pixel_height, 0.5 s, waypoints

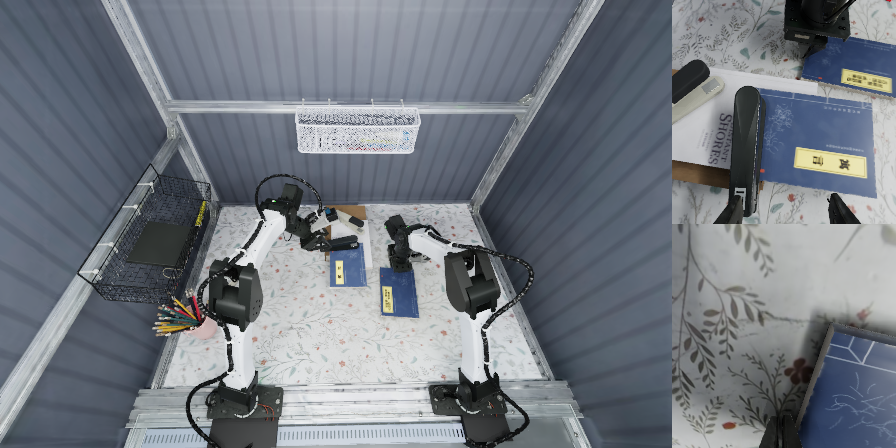R 220 898 524, 1 99 14, 11 14 -98, 0. L -33 729 524, 69 72 10, 16 -1 -99, 51. Camera 913, 0 78 63, 100 0 0

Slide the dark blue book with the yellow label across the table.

R396269018496500501500 L327240184500500500501
